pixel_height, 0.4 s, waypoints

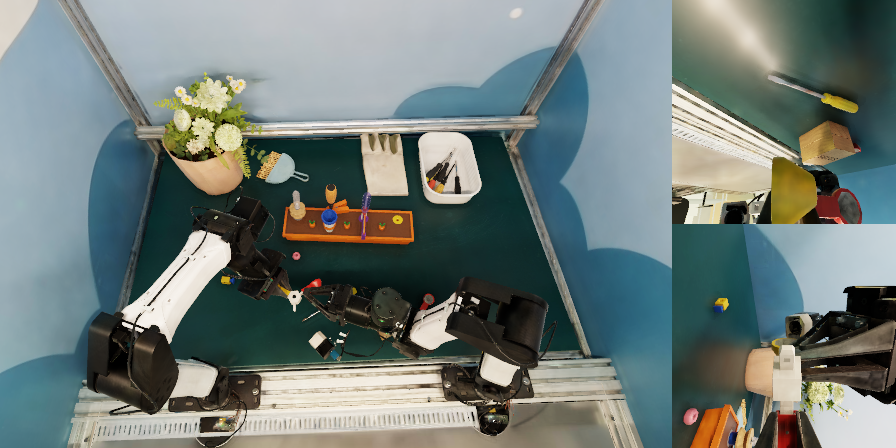R -52 787 268, -93 7 35, -7 -100 -1, 13. L -109 781 272, 48 86 -18, 47 -8 88, 12. Camera 935, 1 87 49, 100 -1 0

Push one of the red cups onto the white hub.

R305298147499499499487 L284292154499500500488
